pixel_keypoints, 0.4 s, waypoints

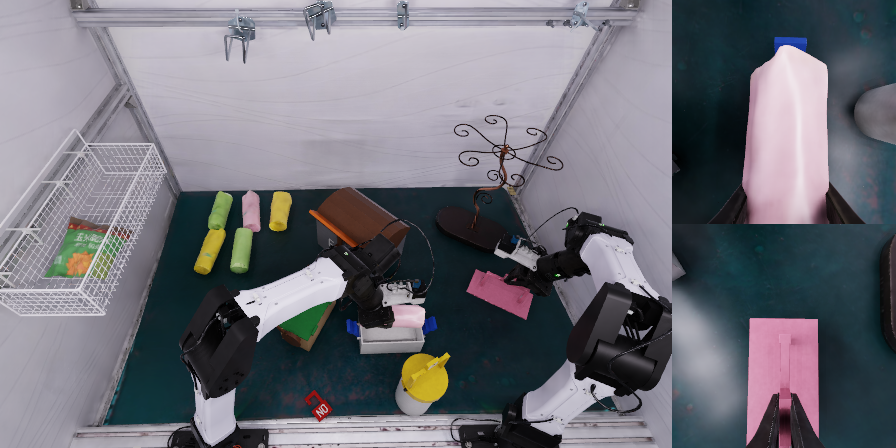R 426 135 870, -42 37 83, 51 -66 55, 8. L 113 209 814, 44 57 69, 5 75 -66, 43. Camera 875, 0 -65 -76

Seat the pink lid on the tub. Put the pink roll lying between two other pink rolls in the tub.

R719563500672587503675578497 L530606518552652524549625509
